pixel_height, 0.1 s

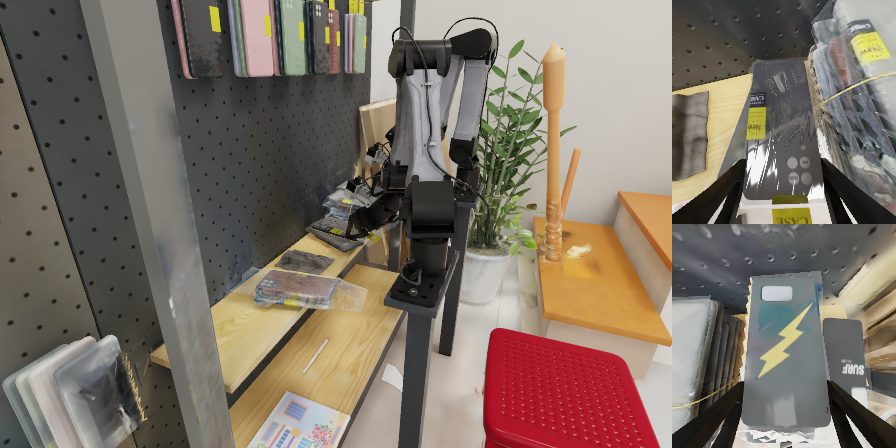R 134 359 1136, -56 75 35, 54 0 84, 82. L 54 402 911, -54 71 46, 66 2 75, 74. Camera 448, -1 39 92, 100 1 0

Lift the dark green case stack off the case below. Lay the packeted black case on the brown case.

R382183113499499498489 L354226071501491500489
